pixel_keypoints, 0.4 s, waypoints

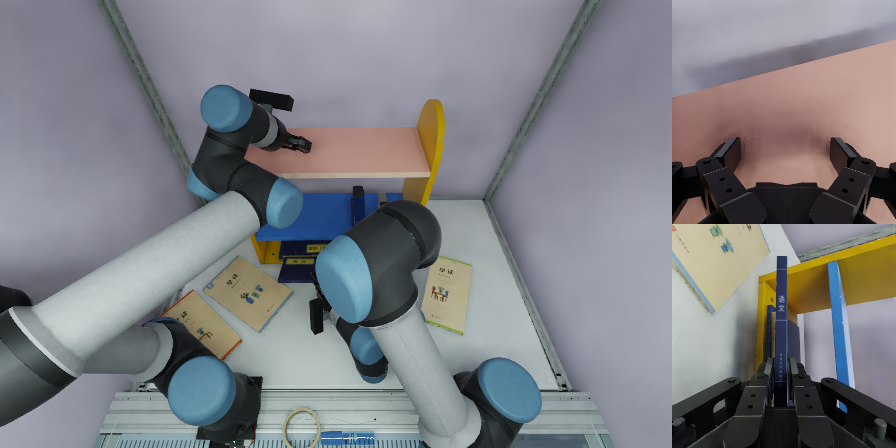R -59 163 891, -47 -38 80, 0 -90 -43, 12. L -117 -202 776, 24 -4 97, 94 25 -22, 78. Camera 898, -1 -64 -77

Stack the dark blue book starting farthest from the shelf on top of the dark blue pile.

R493611529476579521475571526 L435371509474395507437383509
